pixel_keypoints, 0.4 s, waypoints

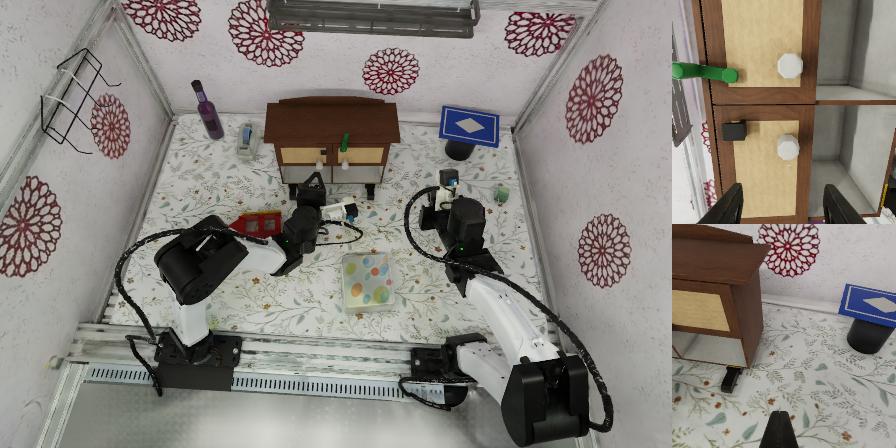R 225 -73 867, -15 -67 73, 99 -14 7, 0. L -49 -106 940, 14 -84 52, -2 53 85, 50. Camera 935, 1 -46 -89

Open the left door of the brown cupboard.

R613505500 L474497504481450502482427509
